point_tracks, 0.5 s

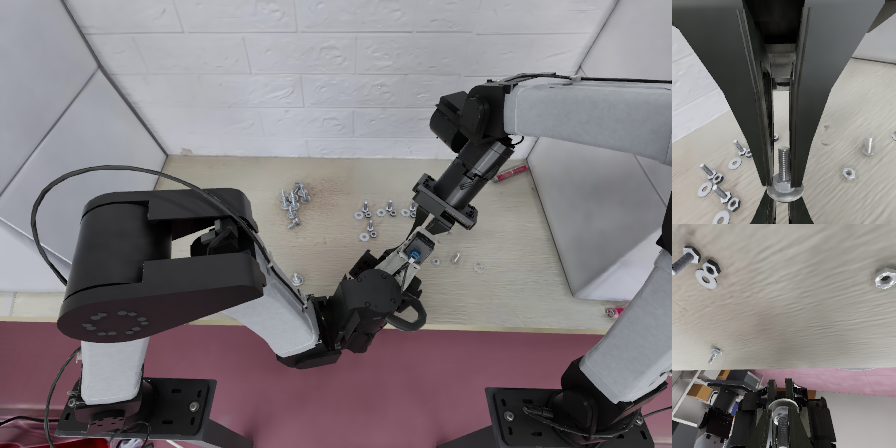R 128 22 571, -47 72 51, 79 60 -11, 11. L 115 42 584, 52 -57 64, 79 61 -10, 9. Camera 569, -1 -60 -80
0: (463.0, 179.9, 0.510)
1: (406.9, 231.9, 0.573)
2: (422.7, 243.5, 0.569)
10: (372.5, 300.1, 0.508)
11: (412.1, 254.7, 0.583)
12: (397.8, 243.8, 0.586)

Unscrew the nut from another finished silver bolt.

0: (460.9, 180.8, 0.508)
1: (409.5, 239.5, 0.561)
2: (416.3, 238.6, 0.575)
10: (372.4, 300.7, 0.508)
11: (409.8, 253.4, 0.583)
12: (400.1, 246.1, 0.585)
